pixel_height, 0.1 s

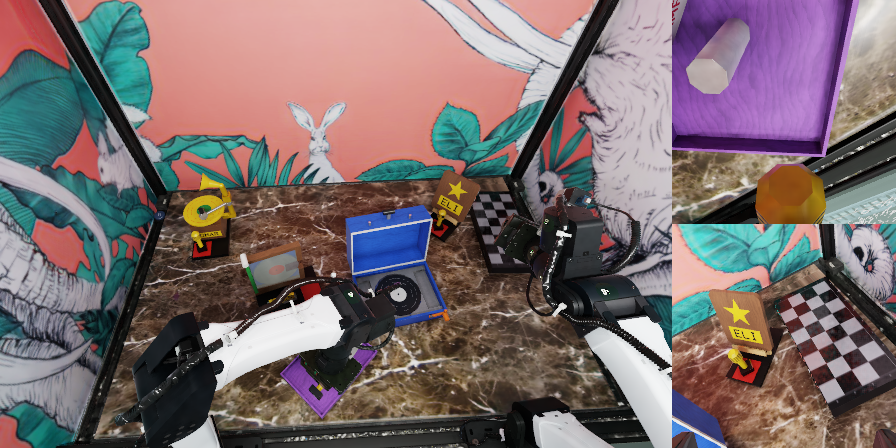R 361 537 415, 23 48 85, 90 23 -37, 77. L -32 727 195, -18 97 -15, 76 4 -65, 11. Camera 827, -1 78 63, 100 1 0

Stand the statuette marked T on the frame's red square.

R527231289500500500501 L321364147524492488489
